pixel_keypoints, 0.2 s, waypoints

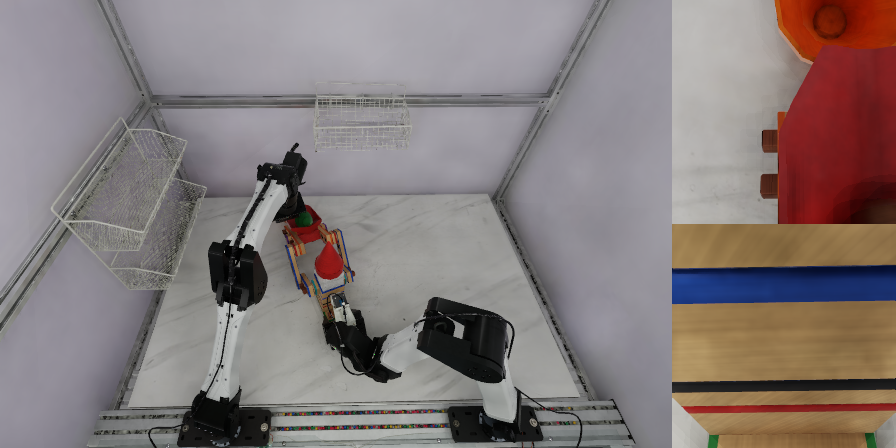R 2 258 916, -33 -29 90, 93 -28 25, 63. L -151 -20 976, -15 35 92, 92 -28 26, 16. Camera 878, 0 -65 -76

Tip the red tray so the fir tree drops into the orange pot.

R516676501494641508508634496 L450466509457489509443495507
